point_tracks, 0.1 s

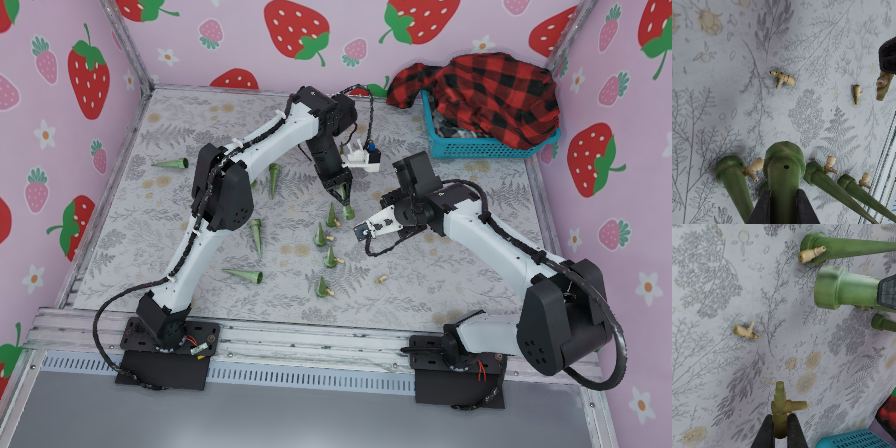R 118 -19 883, -28 6 96, -40 -91 -6, 7. L 19 -58 912, 34 75 57, 25 51 -82, 15. Camera 876, 2 -49 -87
0: (413.3, 210.9, 0.768)
1: (390.8, 221.1, 0.884)
2: (386.0, 210.0, 0.883)
10: (325.9, 154.9, 0.844)
11: (346.3, 202.4, 0.898)
12: (342.3, 195.4, 0.927)

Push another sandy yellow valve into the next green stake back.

0: (410.2, 209.5, 0.760)
1: (386.5, 209.3, 0.876)
2: (383.6, 200.9, 0.872)
10: (323.8, 154.4, 0.829)
11: (348.5, 201.5, 0.878)
12: (346.1, 198.3, 0.895)
